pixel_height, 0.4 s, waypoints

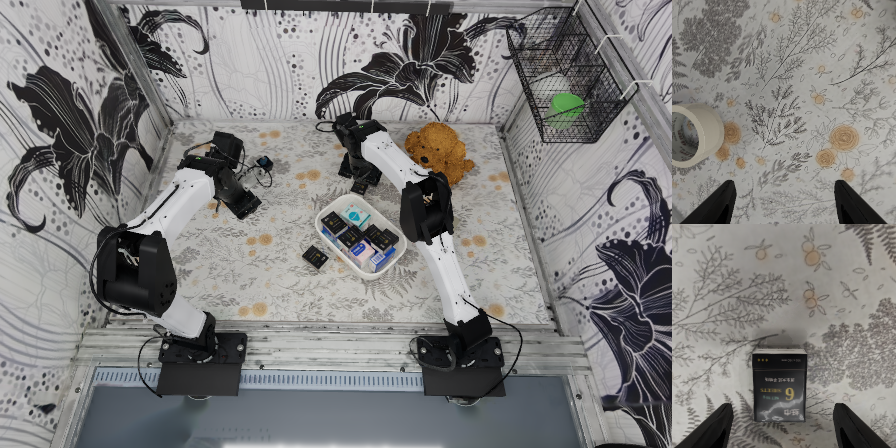R 85 881 669, 11 96 25, 92 -1 -38, 69. L -228 797 535, 8 93 36, 68 21 -70, 68. Camera 940, 1 86 50, 100 -1 0

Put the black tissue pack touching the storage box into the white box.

R360186020497498499501 L244201139499500501501
